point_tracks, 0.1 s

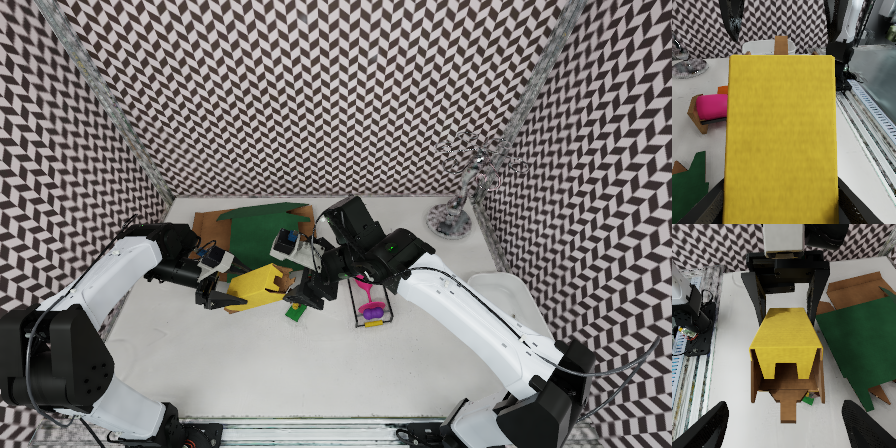R -83 107 585, -78 33 53, 11 -76 64, 83. L -196 136 644, 93 30 20, -11 77 -63, 64. Camera 797, -1 -64 -77
0: (342.4, 262.4, 0.522)
1: (288.6, 302.3, 0.552)
2: (299.2, 256.4, 0.618)
10: (189.1, 271.7, 0.621)
11: (239.8, 304.7, 0.618)
12: (251.6, 269.8, 0.671)

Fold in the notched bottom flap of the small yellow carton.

0: (336.7, 264.0, 0.530)
1: (283.9, 303.1, 0.561)
2: (295.2, 257.5, 0.627)
10: (189.1, 271.7, 0.621)
11: (240.2, 303.3, 0.620)
12: (251.2, 271.0, 0.669)
